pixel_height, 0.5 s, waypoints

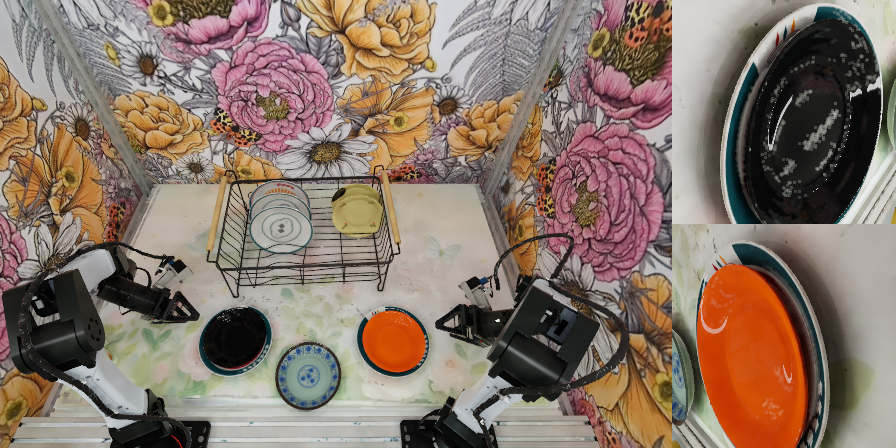R 261 803 339, -75 63 17, 65 76 4, 69. L -350 800 367, 74 67 -7, 64 -73 -25, 70. Camera 882, 0 77 63, 100 0 0

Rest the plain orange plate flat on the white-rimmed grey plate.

R449328078500499497501 L189317082500500500501
